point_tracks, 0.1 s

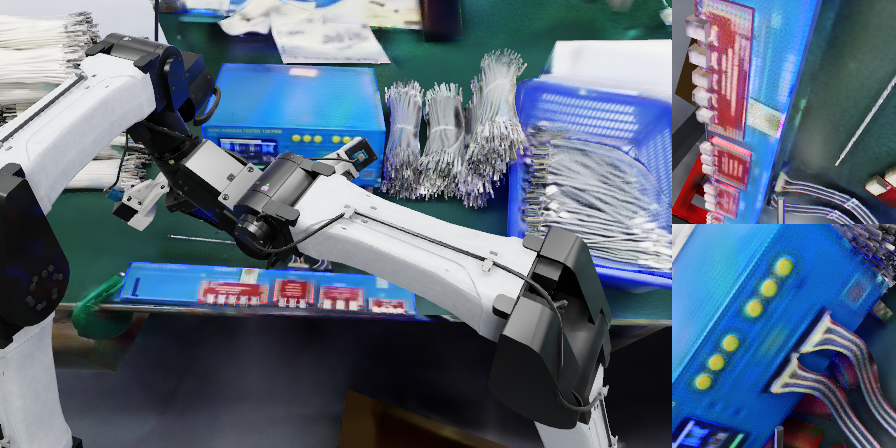R -34 -59 638, 22 -36 90, 56 81 19, 29. L -164 -3 667, 29 70 66, -15 -65 75, 2. Camera 698, 3 -50 -87
0: (283.1, 210.2, 0.530)
1: (301.3, 165.8, 0.634)
2: (321.6, 195.2, 0.643)
10: (178.2, 155.6, 0.589)
11: (221.8, 217.1, 0.676)
12: (221.2, 227.1, 0.659)

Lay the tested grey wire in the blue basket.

0: (282.9, 208.4, 0.526)
1: (300.7, 164.1, 0.631)
2: (320.7, 193.7, 0.640)
10: (178.2, 155.5, 0.589)
11: (221.8, 217.6, 0.675)
12: (221.3, 226.5, 0.660)
